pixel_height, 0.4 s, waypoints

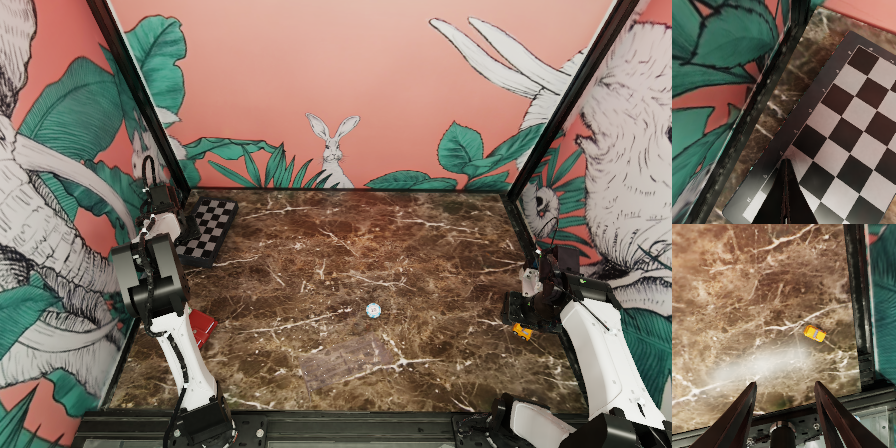R 426 737 333, 7 96 26, 97 -1 -25, 60. L -444 826 632, -23 84 48, 90 -1 44, 0. Camera 878, 1 77 64, 100 -2 0

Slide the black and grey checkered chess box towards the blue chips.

R518318141500500500499 L171222074515486509500
